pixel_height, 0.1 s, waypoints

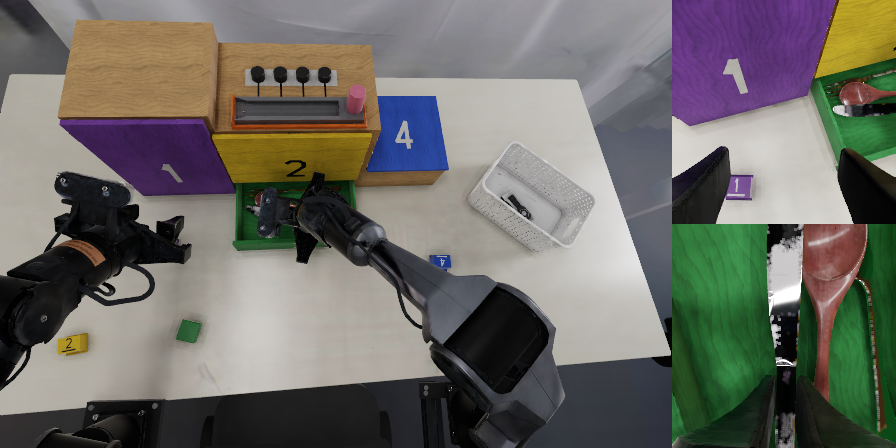R -3 664 216, -12 95 28, 16 -26 95, 11. L -220 498 157, 15 76 63, 97 0 -23, 60. Camera 707, 8 95 30, 100 -9 0

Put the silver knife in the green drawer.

R304219041500501501489 L155218209500500500499
